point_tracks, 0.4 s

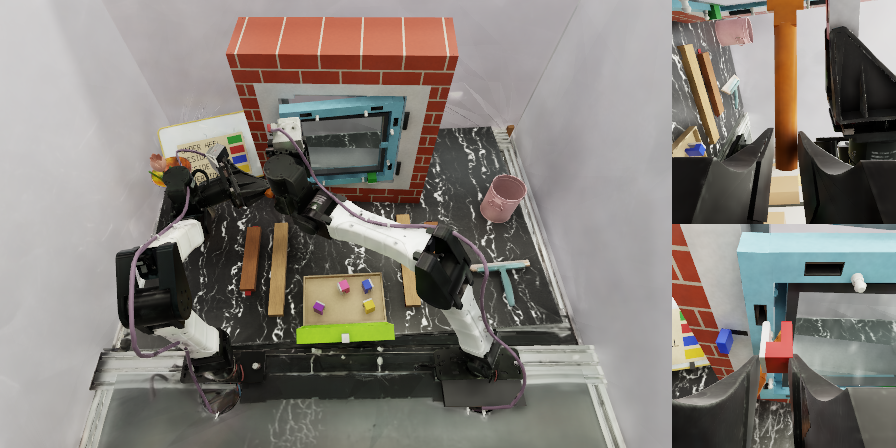R -95 -176 862, -4 -84 54, 100 -8 -5, 24. L -162 -91 883, 90 -39 19, 0 -44 -90, 17. Camera 964, -4 -52 -85
0: (293.2, 188.5, 0.797)
1: (284.9, 147.9, 0.863)
2: (303.7, 146.2, 0.861)
10: (217.8, 204.9, 0.860)
11: (265.6, 180.8, 0.866)
12: (268.2, 189.4, 0.900)

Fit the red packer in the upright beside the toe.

0: (290.3, 185.2, 0.798)
1: (286.6, 143.5, 0.860)
2: (295.3, 142.9, 0.860)
10: (217.9, 204.9, 0.860)
11: (266.3, 182.9, 0.874)
12: (267.7, 187.5, 0.892)
